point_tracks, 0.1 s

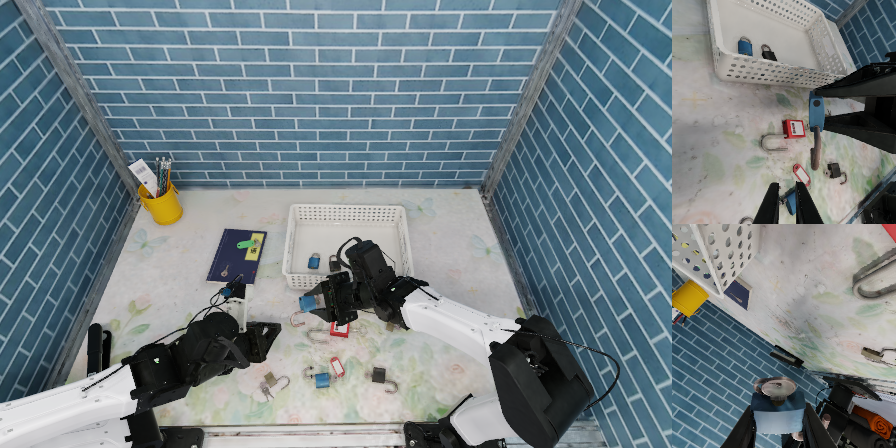R -52 170 797, -79 23 57, 21 97 -11, 35. L -129 215 752, 57 -12 82, 80 -17 -58, 13. Camera 868, 1 -64 -77
0: (357.2, 295.7, 0.728)
1: (309.5, 289.7, 0.800)
2: (314.5, 314.9, 0.794)
10: (225.9, 352.4, 0.655)
11: (279.0, 328.8, 0.743)
12: (267.8, 328.9, 0.762)

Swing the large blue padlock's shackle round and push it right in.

0: (357.3, 294.7, 0.723)
1: (310.5, 295.7, 0.793)
2: (312.3, 304.9, 0.791)
10: (226.0, 352.5, 0.654)
11: (279.1, 328.8, 0.743)
12: (268.0, 328.9, 0.762)
